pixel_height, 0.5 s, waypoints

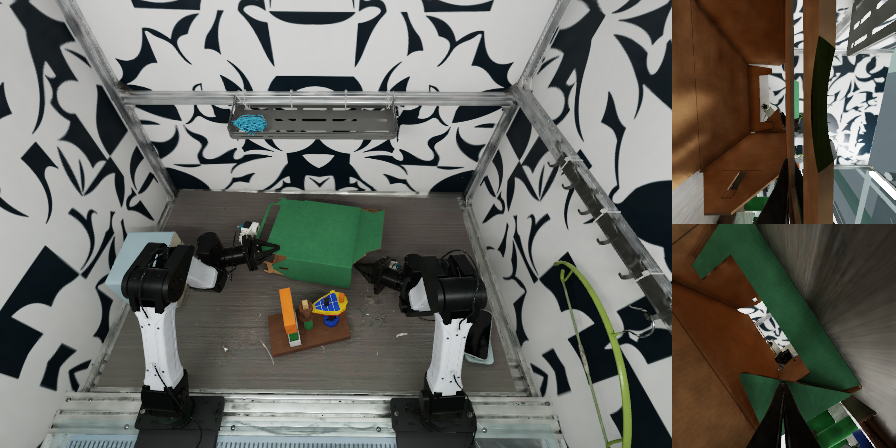R 76 843 501, -86 18 48, -14 82 -55, 0. L -172 789 528, 97 0 22, 0 -100 1, 2. Camera 914, 1 78 62, 100 -1 0

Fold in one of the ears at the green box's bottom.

R366263088508502500500 L277249125499502500498
